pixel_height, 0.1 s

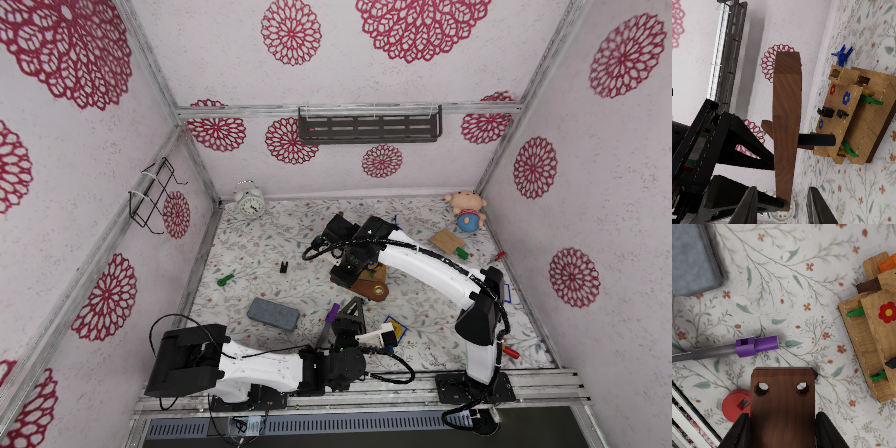R 9 687 384, -24 96 15, 55 1 83, 36. L 45 682 299, 27 7 96, 20 97 -12, 29. Camera 891, -1 77 64, 100 1 0

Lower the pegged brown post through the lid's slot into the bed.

R341275206503501499464 L356305208500500500499
